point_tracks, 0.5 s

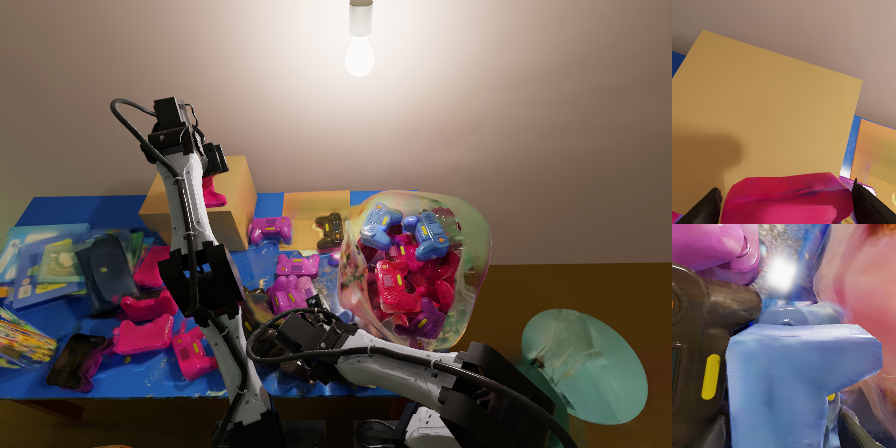R 10 260 776, 13 15 98, 89 -45 -5, 66. L -318 -130 850, -17 0 99, 94 -31 16, 80. Camera 817, -3 -64 -77
0: (333.0, 355.7, 0.659)
1: (322.9, 352.4, 0.778)
2: (358.4, 335.0, 0.774)
10: (189.9, 160.6, 0.731)
11: (222.6, 163.4, 0.857)
12: (180.7, 175.4, 0.842)

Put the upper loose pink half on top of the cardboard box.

0: (333.1, 355.6, 0.658)
1: (323.0, 352.1, 0.778)
2: (358.1, 335.0, 0.774)
10: (197.6, 167.9, 0.800)
11: (225.1, 168.2, 0.925)
12: (190.8, 178.3, 0.913)
